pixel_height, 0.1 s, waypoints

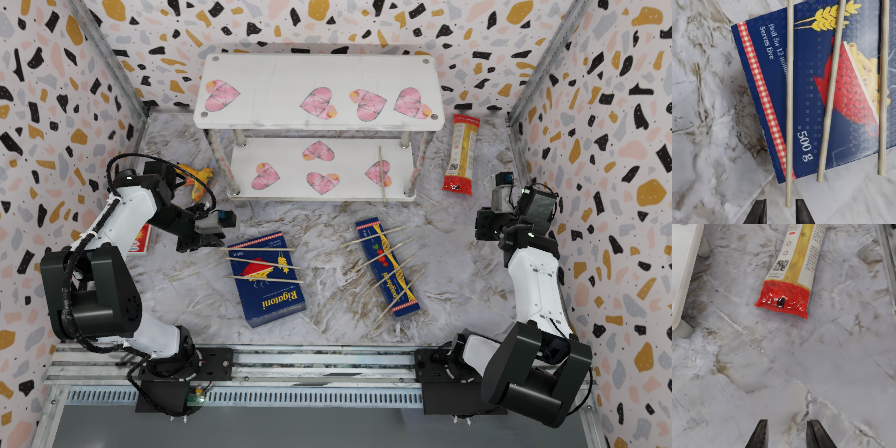R 360 799 442, -1 72 70, 100 0 2, 23. L -258 834 389, 52 86 4, 3 3 -100, 18. Camera 946, 1 89 46, 100 -1 0

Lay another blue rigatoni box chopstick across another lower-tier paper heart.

R486215147500500500501 L220243114496500499500
